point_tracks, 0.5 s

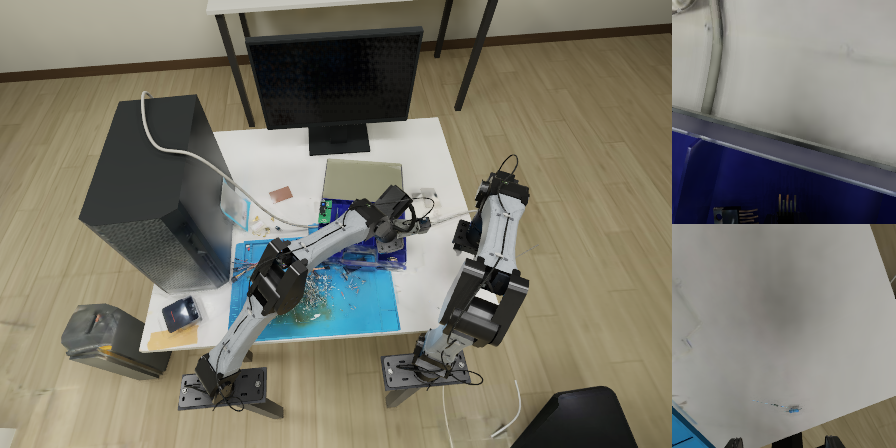R 328 77 874, 3 54 84, 91 34 -25, 39. L 167 45 999, 40 26 88, 16 93 -34, 9. Camera 931, -3 -53 -85
0: (483.1, 229.5, 0.773)
1: (455.7, 250.7, 0.881)
2: (479.2, 259.2, 0.867)
10: (382.7, 229.3, 0.894)
11: (395.7, 244.4, 0.994)
12: (393.6, 235.0, 1.004)

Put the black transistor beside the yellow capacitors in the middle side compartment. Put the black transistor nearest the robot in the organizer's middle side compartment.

0: (483.3, 229.4, 0.773)
1: (455.6, 250.5, 0.881)
2: (479.5, 259.2, 0.867)
10: (384.8, 232.9, 0.912)
11: (395.7, 247.0, 1.015)
12: (393.9, 239.4, 1.023)
